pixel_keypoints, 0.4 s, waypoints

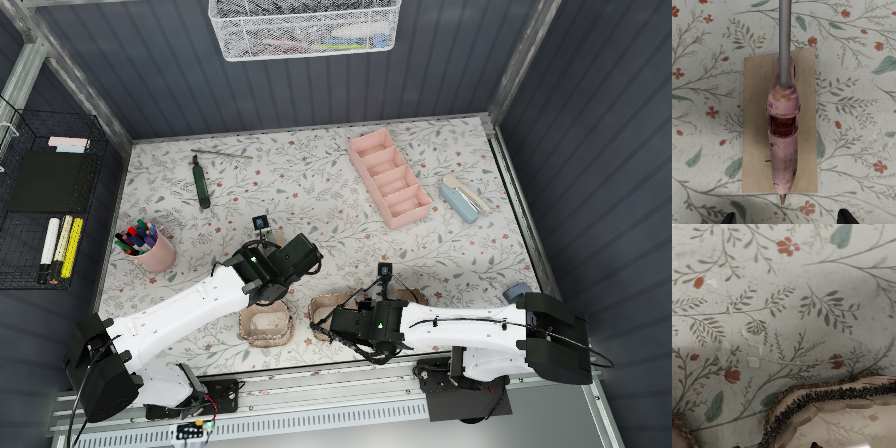R 104 183 873, 10 -12 99, 99 4 -9, 32. L -142 87 849, -17 -10 98, 96 -24 14, 45. Camera 936, -2 -47 -88

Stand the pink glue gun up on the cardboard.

R546649485533618487558621487 L437577500452552501420564499
